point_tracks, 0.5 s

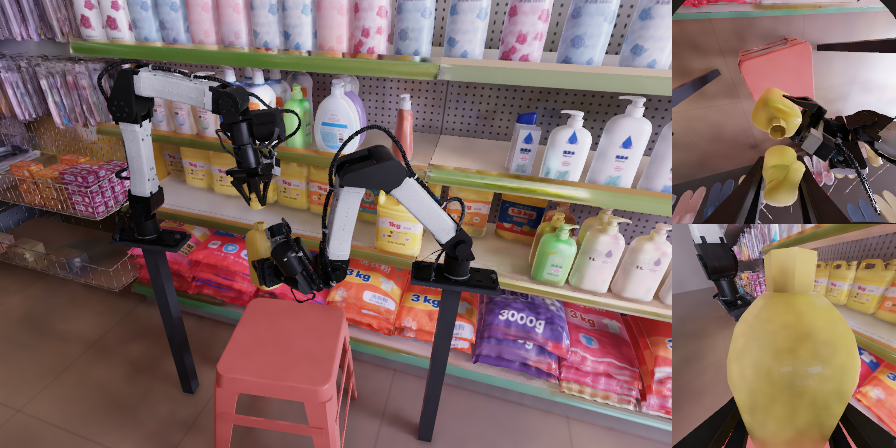R -181 94 1048, -63 -19 75, 77 -24 59, 62. L -196 -56 1006, 14 94 32, 90 1 -44, 33. Camera 774, 0 -86 -51
0: (291.3, 273.6, 0.958)
1: (251.7, 265.2, 1.024)
2: (279.5, 255.9, 1.072)
10: (246.4, 153.1, 0.968)
11: (265.5, 201.1, 0.995)
12: (248.2, 201.4, 1.018)

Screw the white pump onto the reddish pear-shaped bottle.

0: (296.2, 280.0, 0.969)
1: (266.9, 268.9, 1.055)
2: (280.8, 263.5, 1.076)
10: (246.4, 153.1, 0.968)
11: (263.8, 201.1, 0.997)
12: (249.9, 201.3, 1.016)
